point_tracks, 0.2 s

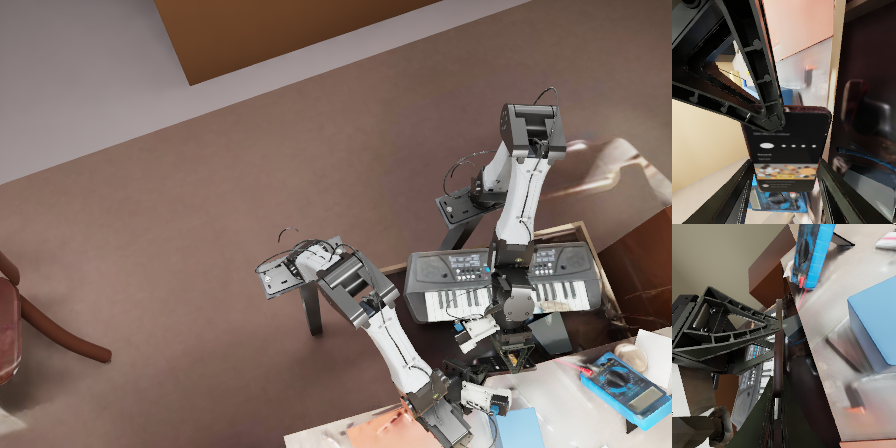R 304 301 1222, 79 -24 56, 9 95 29, 8. L 360 283 1235, 12 95 30, -8 -29 95, 65. Camera 1486, 0 -33 -94
0: (443.5, 394.0, 1.155)
1: (483.5, 364.3, 1.218)
2: (483.7, 376.3, 1.227)
10: (507.1, 307.8, 1.199)
11: (502.0, 349.9, 1.275)
12: (516.5, 370.7, 1.195)

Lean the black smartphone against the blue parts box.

0: (443.3, 392.9, 1.162)
1: (482.1, 364.9, 1.229)
2: (482.3, 373.4, 1.235)
10: (507.4, 308.3, 1.198)
11: (503.4, 351.7, 1.269)
12: (516.1, 369.8, 1.199)
